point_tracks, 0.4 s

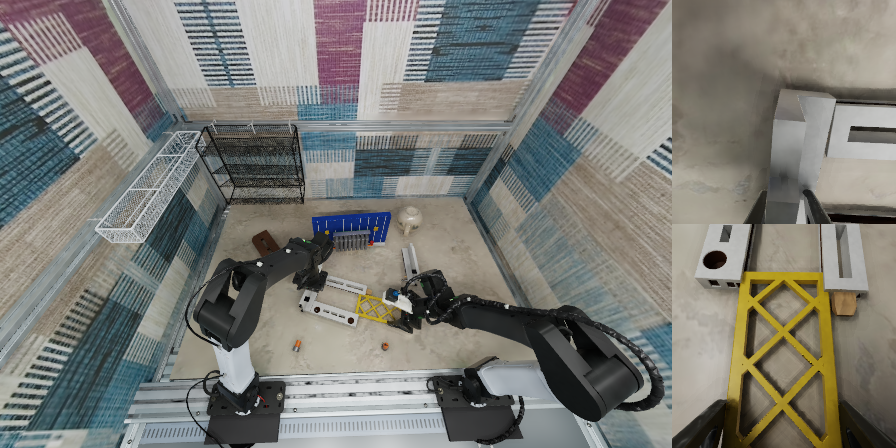R 186 288 771, -64 35 69, 26 -74 62, 77. L -82 223 814, 0 61 79, 97 20 -15, 26. Camera 799, -1 -63 -77
0: (425.5, 307.9, 0.689)
1: (390.9, 326.7, 0.741)
2: (394.1, 297.8, 0.801)
10: (309.4, 272.7, 0.720)
11: (318.7, 289.9, 0.811)
12: (306.1, 286.7, 0.818)

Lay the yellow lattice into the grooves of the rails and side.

0: (423.4, 305.8, 0.692)
1: (389.9, 318.3, 0.757)
2: (391.9, 301.6, 0.792)
10: (309.9, 274.1, 0.724)
11: (319.6, 291.8, 0.813)
12: (307.0, 288.8, 0.821)
